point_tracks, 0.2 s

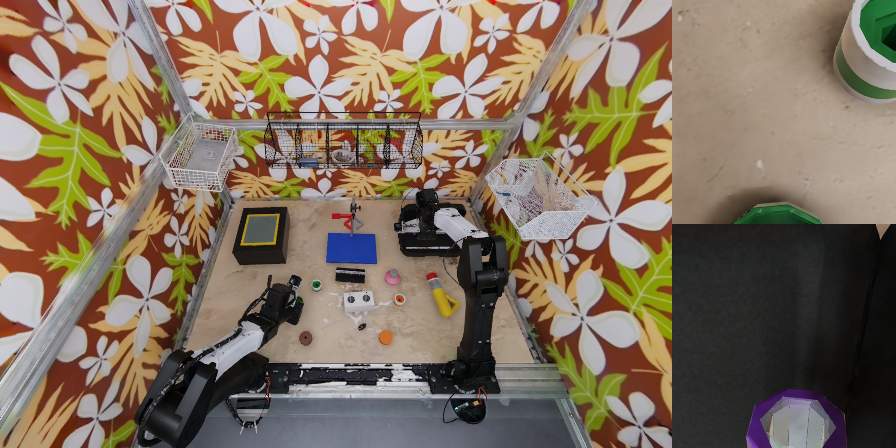R 350 29 1046, 18 27 95, 1 -96 27, 18. L -140 277 912, 25 2 97, 92 30 -25, 43. Camera 896, -1 -63 -78
0: (427.4, 223.1, 0.933)
1: (423.2, 235.9, 1.041)
2: (422.4, 226.6, 1.052)
10: (280.5, 313.5, 0.796)
11: (304.2, 306.3, 0.904)
12: (288.3, 299.5, 0.920)

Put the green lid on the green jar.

0: (427.6, 227.8, 0.960)
1: (423.8, 239.7, 1.067)
2: (423.2, 233.8, 1.075)
10: (280.6, 313.4, 0.796)
11: (303.7, 305.9, 0.905)
12: (289.0, 299.7, 0.920)
